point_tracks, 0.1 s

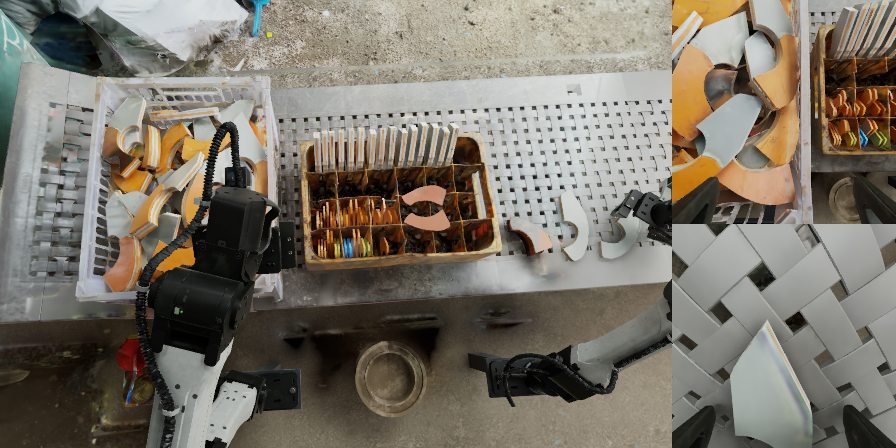R 712 -2 940, 1 19 98, 83 55 -11, 93. L -132 16 615, -5 -26 96, 100 -4 4, 94. Camera 914, 2 -24 -97
0: (676.1, 212.2, 0.822)
1: (612.5, 210.3, 0.946)
2: (655.3, 236.3, 0.934)
10: (237.0, 261.2, 0.499)
11: (288.3, 232.8, 0.617)
12: (214.9, 235.8, 0.613)

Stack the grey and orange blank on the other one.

0: (676.3, 212.5, 0.822)
1: (612.1, 210.8, 0.946)
2: (655.2, 237.2, 0.934)
10: (237.0, 261.3, 0.499)
11: (288.2, 232.8, 0.617)
12: (214.8, 235.9, 0.612)
